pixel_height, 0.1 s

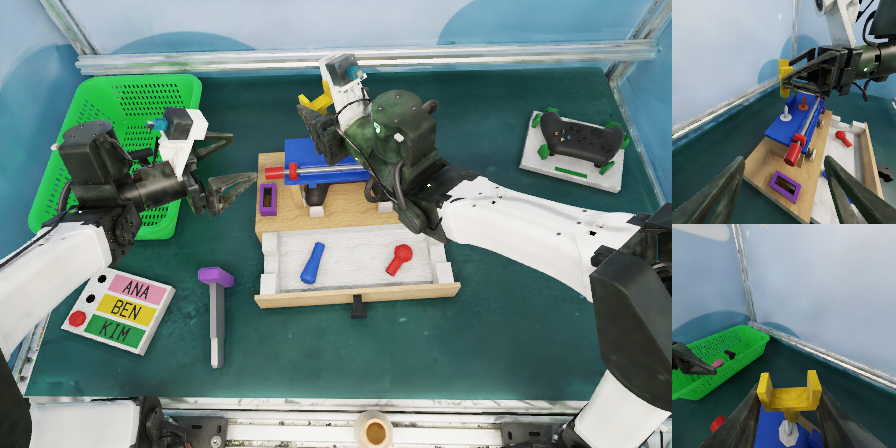R -45 458 446, -61 11 78, 79 1 61, 51. L -171 498 378, 84 20 51, 52 1 -86, 79. Camera 708, -4 88 47, 100 5 0

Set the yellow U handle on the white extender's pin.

R322107242501500504494 L237158210500500500501
